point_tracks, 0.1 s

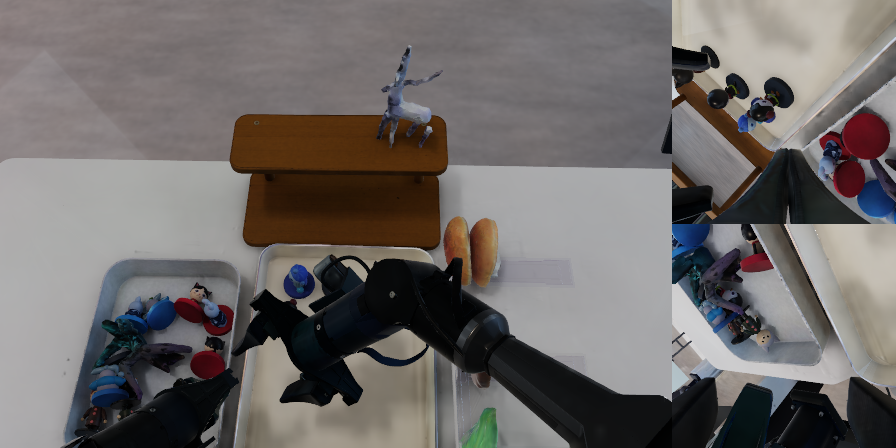R -75 162 745, -66 46 60, 66 73 17, 68. L -133 187 743, 36 -13 92, -72 59 36, 0. Camera 866, -4 -53 -85
0: (339.3, 330.2, 0.673)
1: (241.2, 341.6, 0.737)
2: (295.1, 395.9, 0.752)
10: (149.9, 437.6, 0.632)
11: (210.6, 396.6, 0.747)
12: (222.5, 387.7, 0.740)

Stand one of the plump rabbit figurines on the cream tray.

0: (335.6, 333.1, 0.671)
1: (236.6, 345.2, 0.734)
2: (291.5, 400.1, 0.749)
10: (152.6, 437.3, 0.631)
11: (214.6, 396.6, 0.745)
12: (226.5, 388.0, 0.737)
